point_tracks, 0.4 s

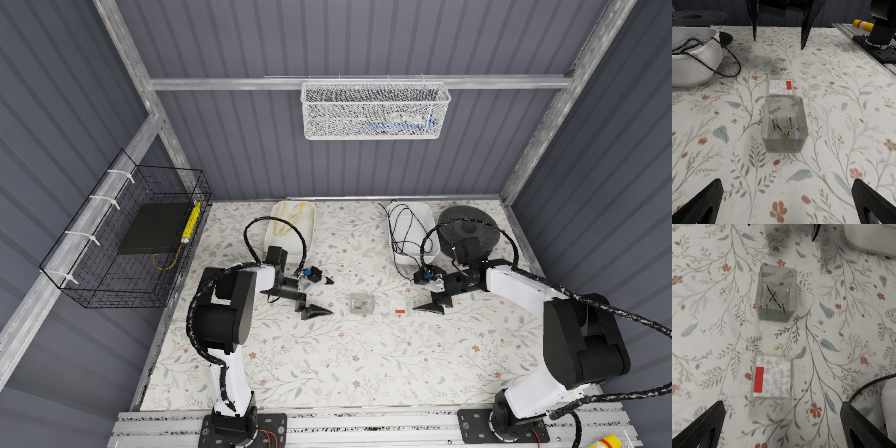R 221 194 897, -74 34 58, -1 -87 50, 83. L -19 207 912, 94 26 24, -4 75 -66, 92. Camera 897, 0 -64 -77
0: (456.2, 283.5, 0.828)
1: (417.6, 312.0, 0.871)
2: (412.7, 276.1, 0.923)
10: (288.1, 288.2, 0.883)
11: (328.1, 315.6, 0.875)
12: (330.2, 279.9, 0.949)

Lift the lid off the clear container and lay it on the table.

done
